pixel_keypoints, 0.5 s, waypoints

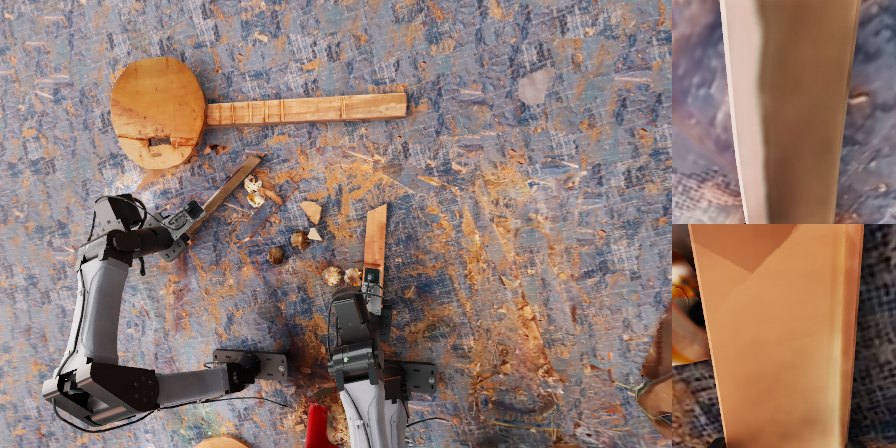R 80 191 810, 20 -15 97, 98 11 -18, 50. L -378 23 876, 14 -10 98, 67 74 -2, 28. Camera 803, -19 11 -98

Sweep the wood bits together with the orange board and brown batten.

R466667530467627524491644533 L338544481370538486363516480
